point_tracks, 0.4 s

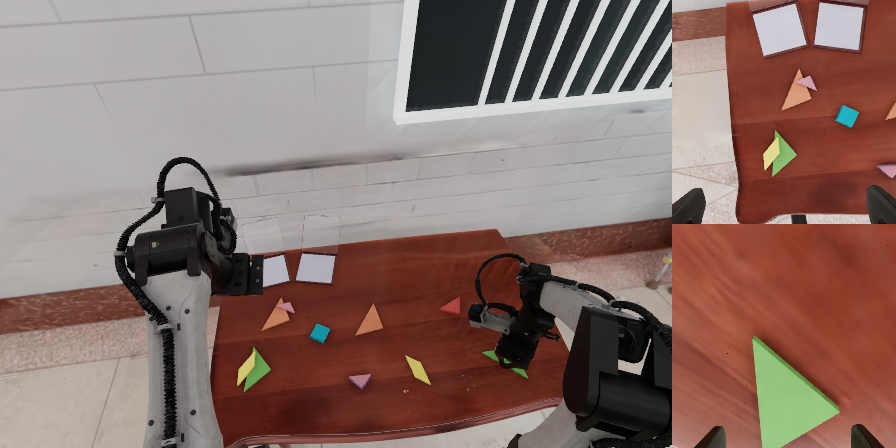R 404 298 801, 2 72 70, 58 -58 58, 70. L -191 105 629, 1 29 96, 100 -4 0, 94. Camera 824, -2 -70 -71
0: (528.3, 325.4, 0.718)
1: (503.4, 367.3, 0.776)
2: (514.5, 336.7, 0.827)
10: (207.7, 270.3, 0.515)
11: (262.9, 280.0, 0.629)
12: (200.8, 282.2, 0.630)

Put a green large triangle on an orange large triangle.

0: (530.7, 324.3, 0.717)
1: (505.5, 365.8, 0.777)
2: (516.8, 335.0, 0.828)
10: (207.7, 270.4, 0.515)
11: (263.0, 280.0, 0.629)
12: (200.8, 282.2, 0.629)
